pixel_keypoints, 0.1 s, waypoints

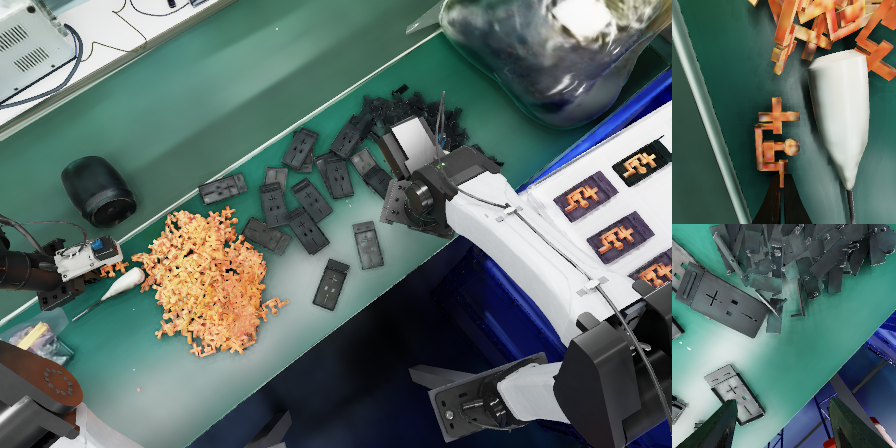R 134 -15 723, 5 12 99, 96 26 -8, 67. L -434 97 770, 26 19 95, 41 86 -29, 5. Camera 779, 0 -28 -96

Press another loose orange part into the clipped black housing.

R590469500553476501606497500 L196570495259584498257569495
